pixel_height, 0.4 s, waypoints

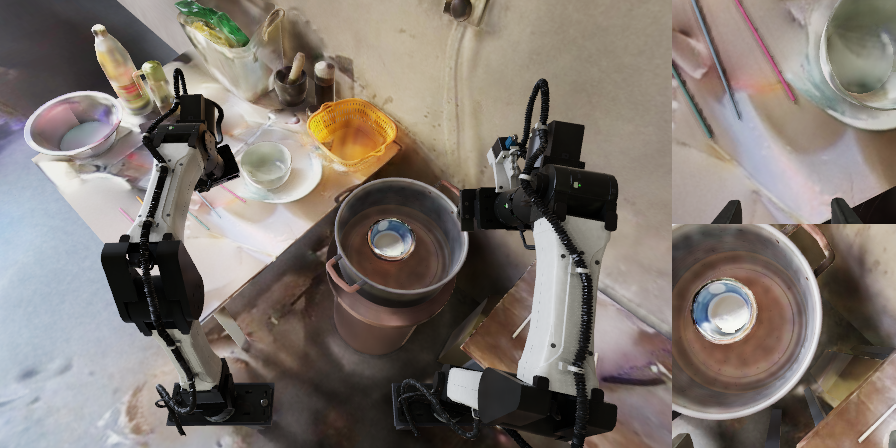R 279 564 367, -2 88 47, 100 1 4, 94. L -247 681 532, -5 91 41, 91 -13 39, 43. Camera 877, 2 86 52, 100 -2 0

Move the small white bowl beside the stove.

L237158135503467492499
